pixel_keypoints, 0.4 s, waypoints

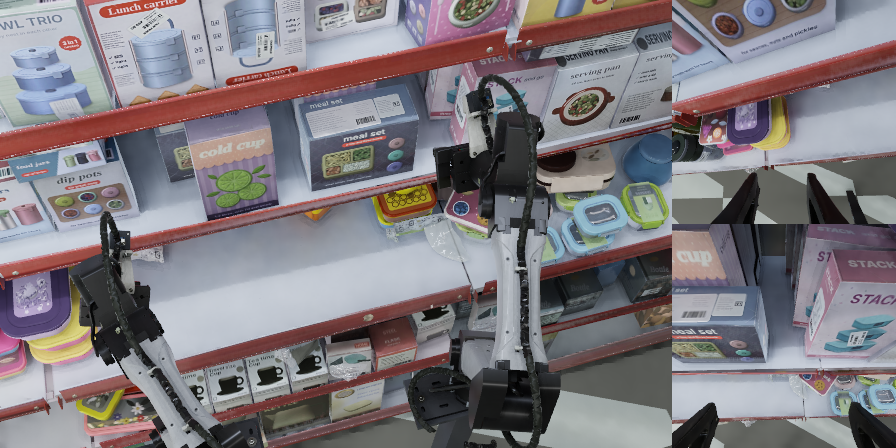R 202 -117 1293, -21 -40 90, 97 -21 13, 93. L -362 107 1336, -35 -19 92, 93 5 37, 36. Camera 1562, 0 -52 -85

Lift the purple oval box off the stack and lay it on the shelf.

L292674591275657575250641570
